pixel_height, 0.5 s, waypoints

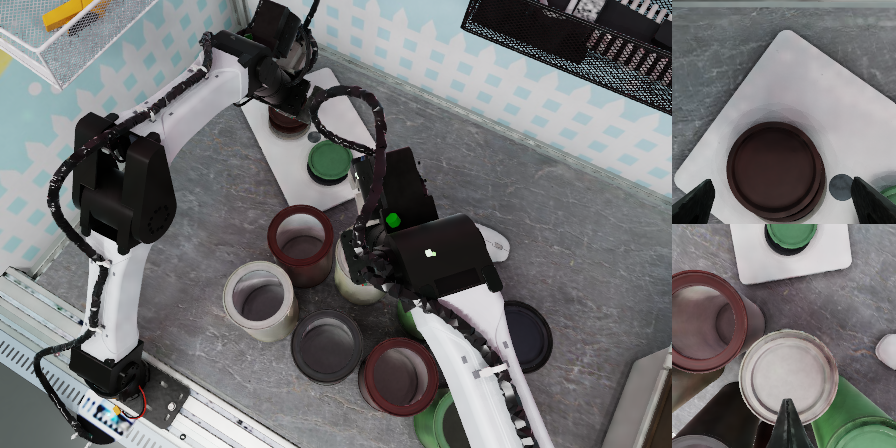R 59 567 195, -11 93 36, 95 0 30, 0. L -76 687 533, 20 89 41, 89 1 -45, 99. Camera 762, 1 93 37, 100 -2 0

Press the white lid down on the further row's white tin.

R373245194500501500500 L290095077502499499501
